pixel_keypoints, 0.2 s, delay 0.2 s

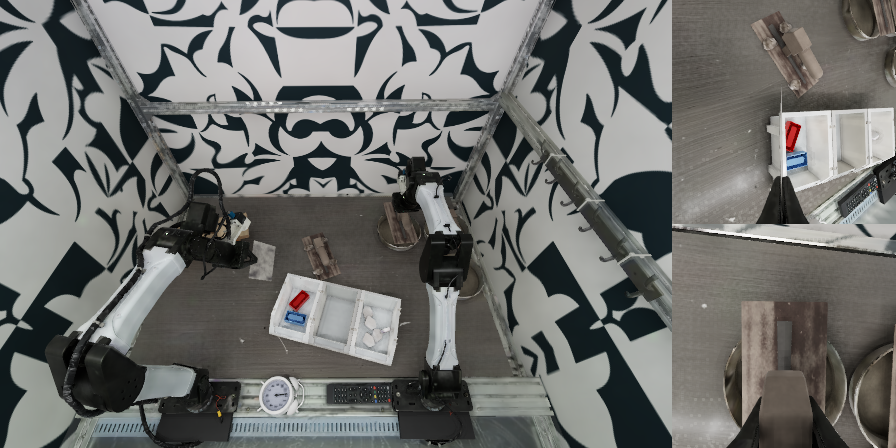R 235 -55 1028, -5 24 97, 99 -8 7, 28. L -229 98 791, 50 26 83, 87 -8 -49, 2. Camera 897, 0 -63 -78

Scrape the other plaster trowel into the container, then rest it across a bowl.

R575460499563478500568477499 L381541500419554502416553497
